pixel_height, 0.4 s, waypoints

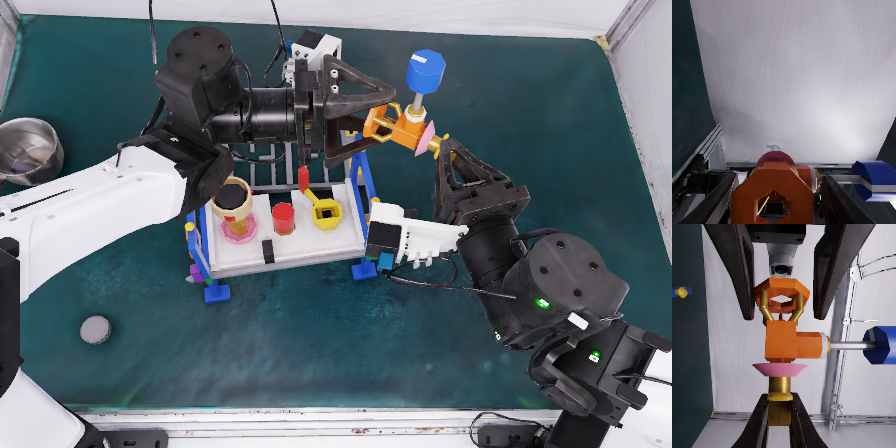R 138 426 293, -27 0 96, -1 -100 0, 16. L 68 423 341, 100 -3 3, -3 -100 2, 56. Camera 724, 4 90 44, 100 -5 0

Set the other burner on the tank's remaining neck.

R450155298500500500484 L380115301500500500494
